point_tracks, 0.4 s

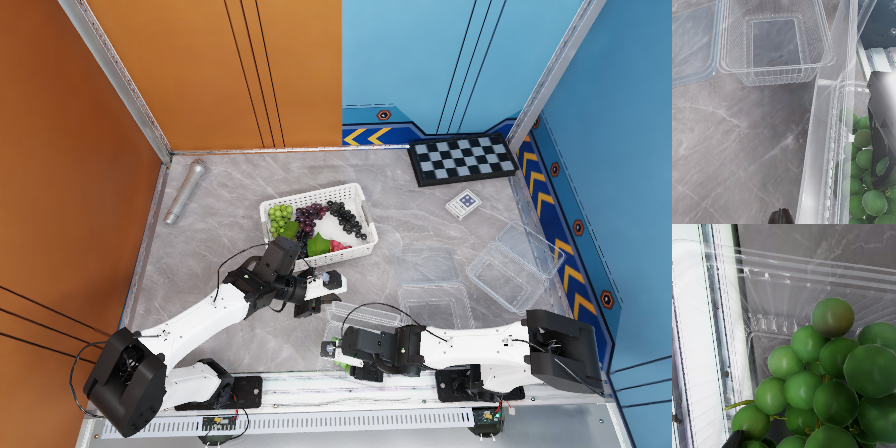R 42 323 892, -41 38 83, 10 -89 45, 44. L 0 175 864, 82 31 48, -3 86 -51, 0. Camera 976, -1 -50 -86
0: (378.9, 355.1, 0.793)
1: (352.4, 373.9, 0.878)
2: (354.5, 345.8, 0.907)
10: (290.1, 288.2, 0.806)
11: (335.7, 304.1, 0.859)
12: (335.9, 295.8, 0.869)

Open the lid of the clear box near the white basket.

0: (381.0, 356.3, 0.798)
1: (357.1, 375.4, 0.884)
2: (358.5, 349.6, 0.912)
10: (289.8, 289.1, 0.802)
11: (336.2, 305.3, 0.852)
12: (336.5, 296.9, 0.863)
